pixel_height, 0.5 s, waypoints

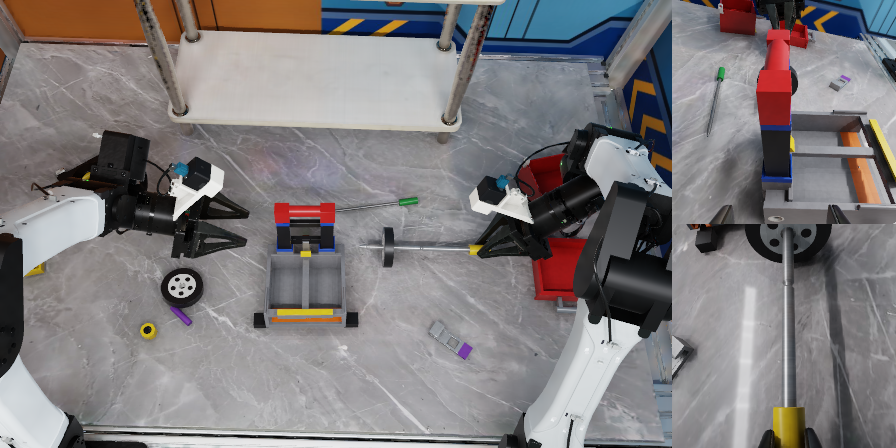R 252 845 368, -71 67 -20, 2 30 95, 16. L -124 781 370, 95 30 -3, 2 -18 -98, 48. Camera 890, 2 90 43, 100 -2 0

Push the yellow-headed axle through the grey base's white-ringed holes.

R484250045499499501485 L238237082499500497500
